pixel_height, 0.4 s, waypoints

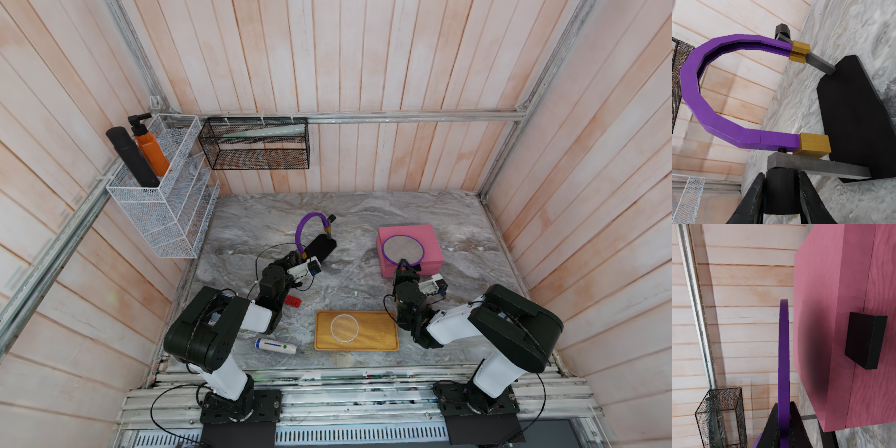R 201 760 463, 11 14 98, 2 99 -15, 6. L -140 785 503, 19 26 95, 42 85 -31, 24. Camera 895, -1 78 63, 100 1 0

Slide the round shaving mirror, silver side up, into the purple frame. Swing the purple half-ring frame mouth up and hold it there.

R404259157503500503494 L294257108490499488476
